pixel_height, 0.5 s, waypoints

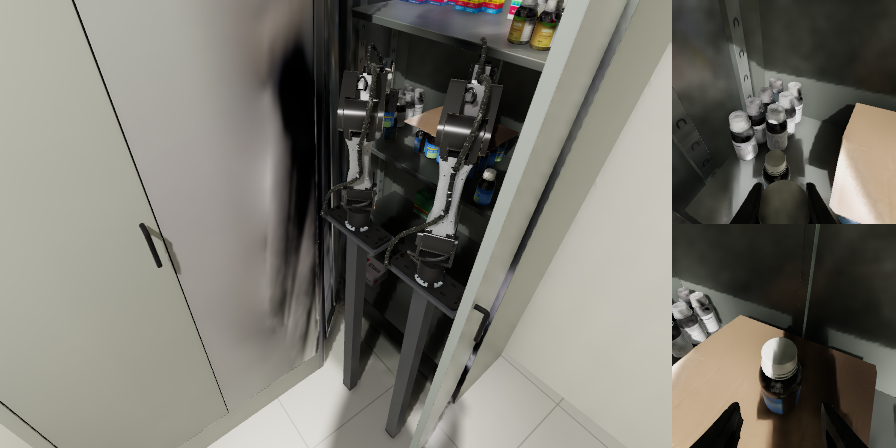R 404 478 1066, 35 36 86, 93 0 -37, 53. L 170 500 1184, 43 24 87, 90 -2 -43, 30. Camera 696, 0 66 75, 100 0 0

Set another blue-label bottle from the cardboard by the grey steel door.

R475105217500500500501 L388112140506501499470
